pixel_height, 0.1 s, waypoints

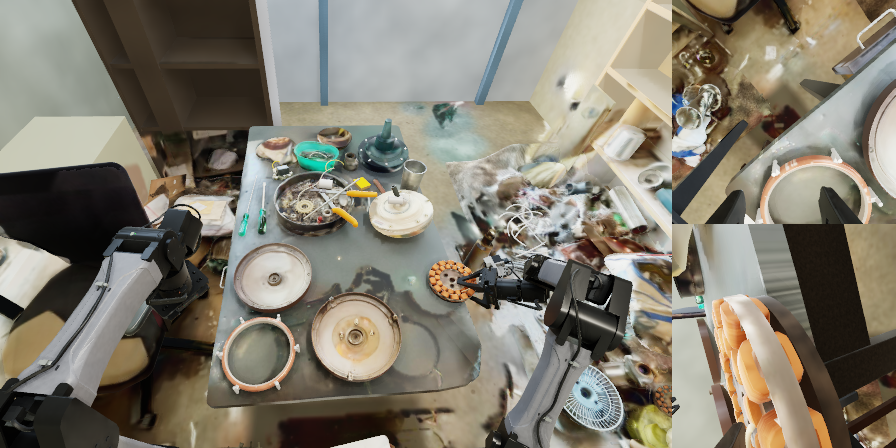R 372 811 470, -81 48 35, 42 88 -22, 48. L -310 639 328, -20 97 14, 60 1 80, 44. Camera 825, 1 76 65, 100 -2 0

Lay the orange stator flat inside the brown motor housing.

R468285022501502496452 L184302186500500500501
